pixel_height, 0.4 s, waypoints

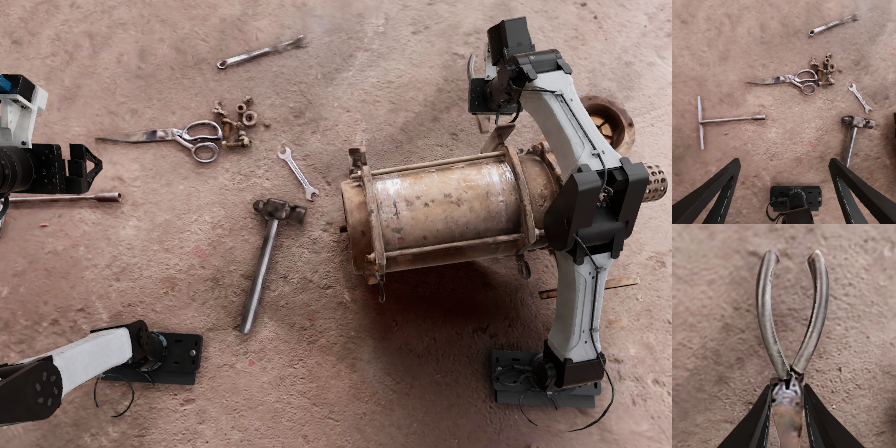R 293 830 467, 2 95 31, 100 -1 -4, 33. L -418 586 241, 3 91 42, 100 0 -6, 95. Camera 882, -2 97 24, 100 3 0

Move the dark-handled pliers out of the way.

R487096074507500500467 L064164296
